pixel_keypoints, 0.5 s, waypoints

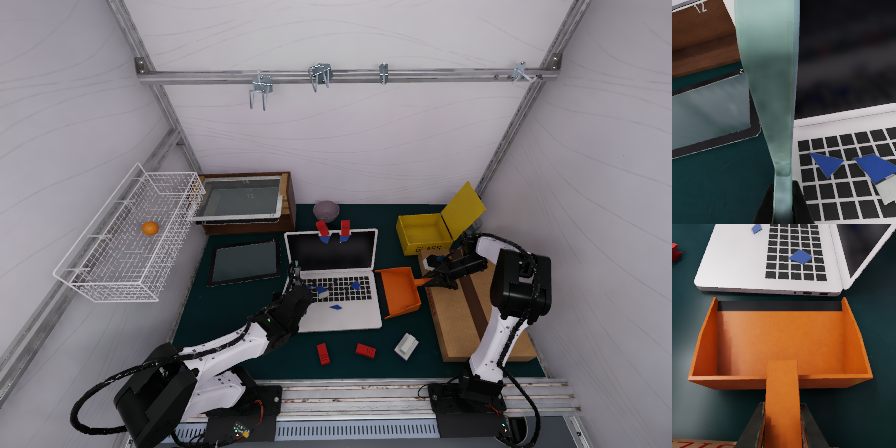R 302 197 919, -77 44 46, -6 -77 64, 21. L -141 201 869, -10 -32 94, 97 17 17, 11. Camera 890, 0 -66 -75

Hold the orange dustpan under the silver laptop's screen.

R622571499587594501586586488 L454627500459594499454592501
